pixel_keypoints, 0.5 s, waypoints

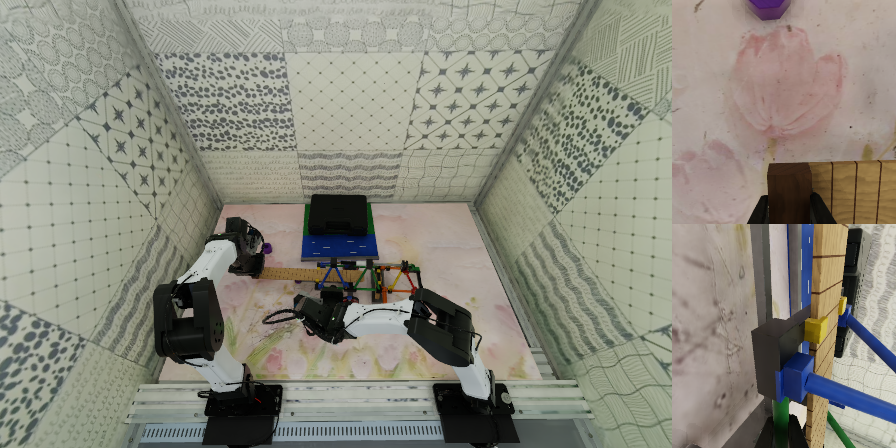R -9 212 865, 5 -34 94, 2 -94 -34, 8. L -270 157 894, 6 43 90, 100 2 -7, 24. Camera 877, -1 -64 -77

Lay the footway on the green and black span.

R495633500497601498497594502 L412553500429570501419569500
